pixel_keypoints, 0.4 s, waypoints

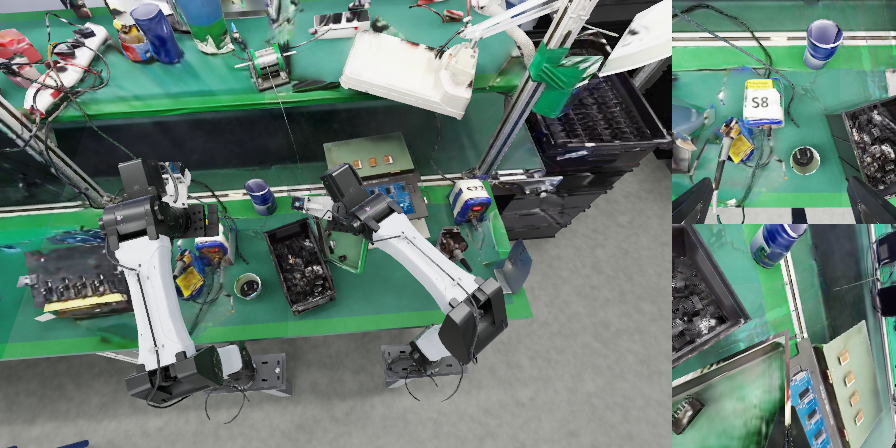R -8 -44 873, -28 -12 95, 15 -99 -8, 3. L -308 -3 774, -2 1 100, 100 -6 2, 95. Camera 980, -2 -47 -88

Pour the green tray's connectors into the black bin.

R507480498493477499493468499
